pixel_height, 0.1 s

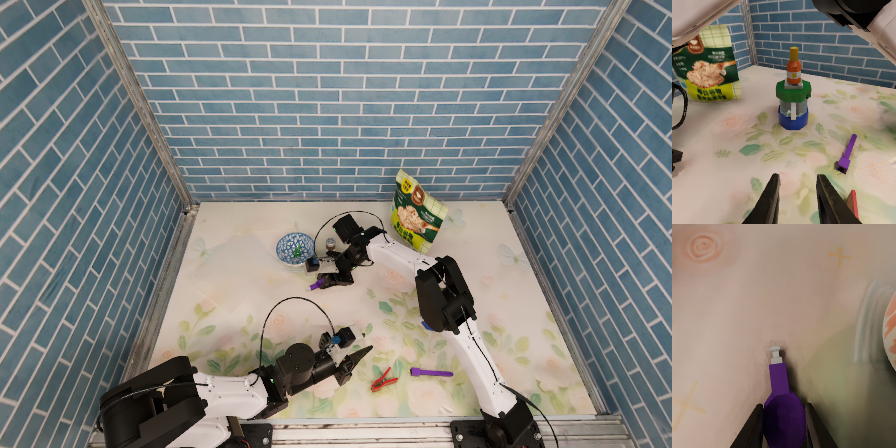R -31 899 513, -63 77 -13, -29 -8 95, 29. L 72 776 285, 86 18 49, 49 0 -87, 28. Camera 916, 1 77 63, 100 -1 0

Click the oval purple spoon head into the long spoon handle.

R323277050499500500493 L364343140500500500501
